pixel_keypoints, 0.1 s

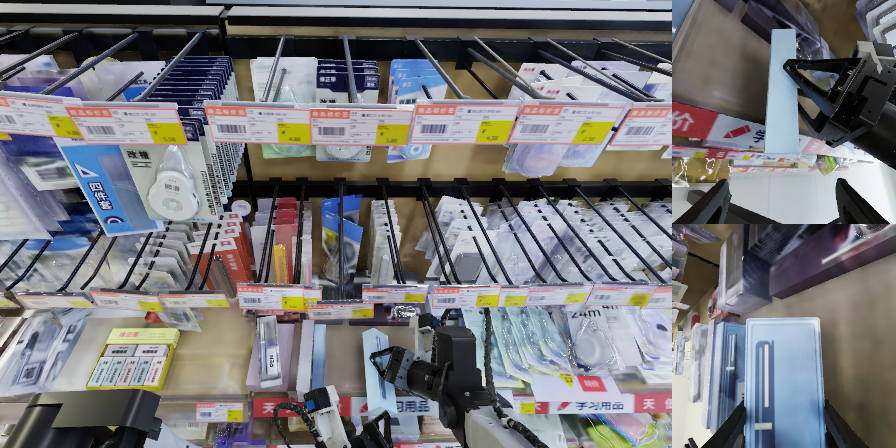R 95 277 717, -59 4 81, 70 52 49, 50. L 54 341 610, 43 -17 89, 73 -51 -45, 74. Camera 749, 1 -73 -69

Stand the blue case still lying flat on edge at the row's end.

R595733500538698503556712496 L500873504555790499511811505
